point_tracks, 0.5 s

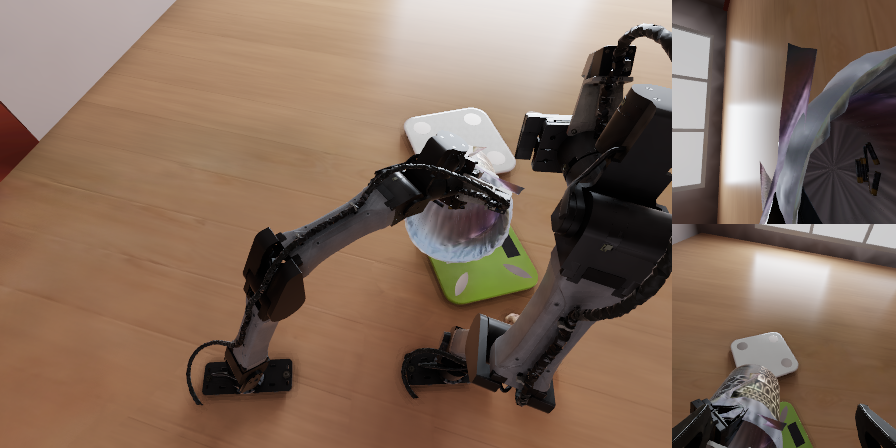R 319 -142 510, 25 -62 74, 96 10 -24, 93. L 291 -102 765, 79 -20 58, -16 84 51, 7. Camera 917, -2 -54 -84
0: (591.0, 164.9, 0.421)
1: (523.9, 119.0, 0.523)
2: (616.4, 121.9, 0.496)
10: (441.4, 182.5, 0.695)
11: (475.4, 180.6, 0.772)
12: (480.2, 168.4, 0.758)

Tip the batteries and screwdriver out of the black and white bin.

10: (469.9, 192.4, 0.732)
11: (513.5, 180.3, 0.778)
12: (517.7, 173.2, 0.762)
